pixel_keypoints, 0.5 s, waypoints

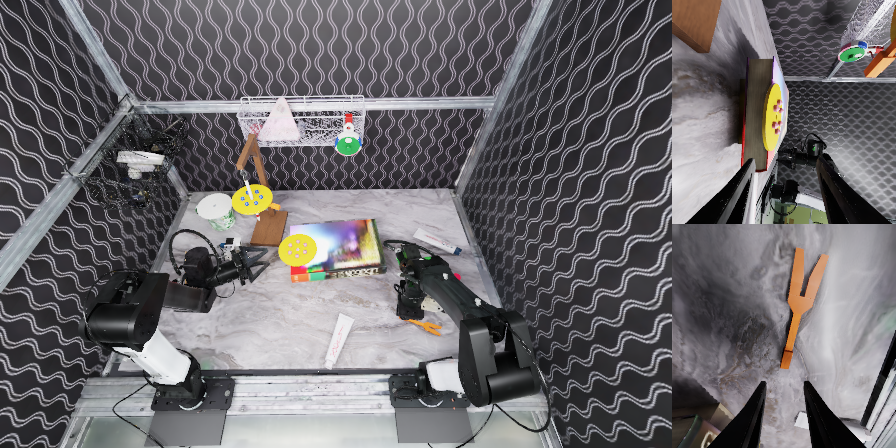R 202 252 837, -1 62 78, -18 77 -61, 40. L -218 104 869, 85 -31 43, 11 -68 -72, 59. Camera 867, -1 -63 -78

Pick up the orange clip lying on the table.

R576611536569620533567653528 L401571528438536523440561528
